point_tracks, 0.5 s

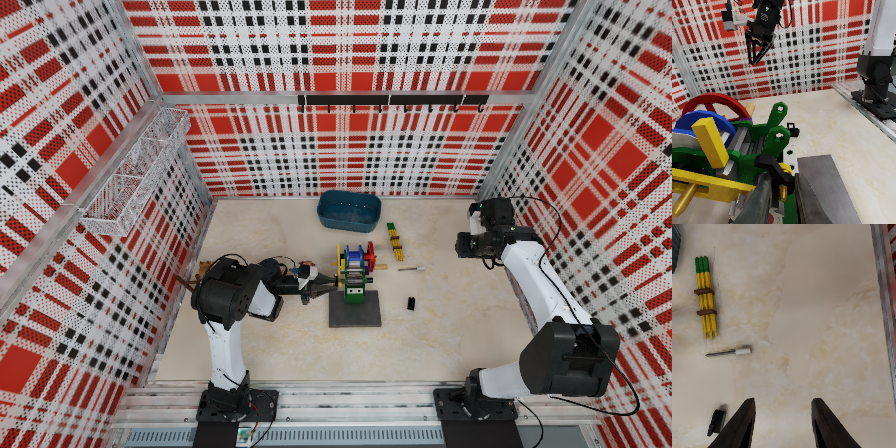R 376 68 852, 1 14 99, 100 5 -2, 39. L -8 174 846, 100 -3 0, 3 84 -54, 16. Camera 895, 0 -64 -77
0: (485.9, 244.5, 0.733)
1: (455.1, 247.0, 0.852)
2: (475.5, 248.0, 0.851)
10: (291.6, 285.5, 0.846)
11: (333.2, 290.3, 0.836)
12: (333.0, 278.3, 0.855)

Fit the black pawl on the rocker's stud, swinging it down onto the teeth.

0: (485.8, 244.5, 0.733)
1: (455.1, 247.1, 0.852)
2: (475.4, 248.1, 0.852)
10: (291.7, 285.2, 0.847)
11: (333.3, 286.8, 0.842)
12: (333.0, 279.7, 0.854)
